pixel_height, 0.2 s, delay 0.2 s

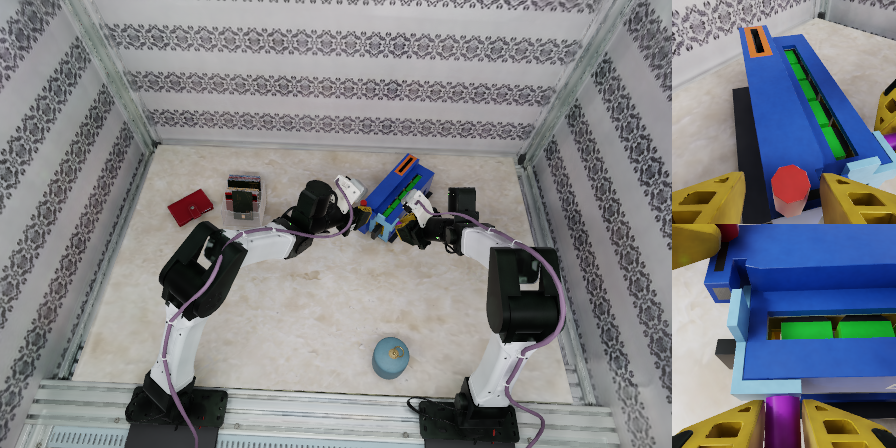R 172 875 547, -64 60 47, 61 3 79, 16. L 69 836 585, 73 38 57, 62 0 -79, 36. Camera 954, 1 85 53, 100 -1 0

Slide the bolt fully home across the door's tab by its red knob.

R403225074502499496494 L363204123502500497501
